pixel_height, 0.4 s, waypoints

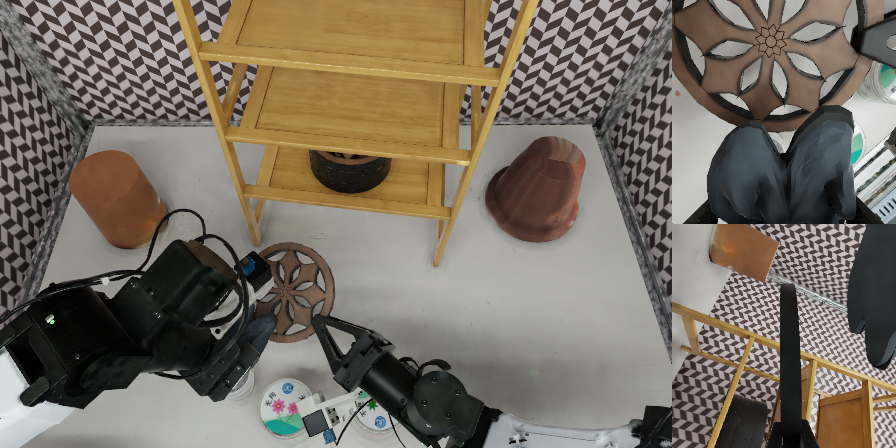R -24 625 216, -74 -1 67, -27 -91 -31, 9. L -138 594 182, 25 93 27, 74 0 -67, 73. Camera 830, -1 86 51, 100 1 0

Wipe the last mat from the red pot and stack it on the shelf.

R324323205500500500491 L256333191500502496459
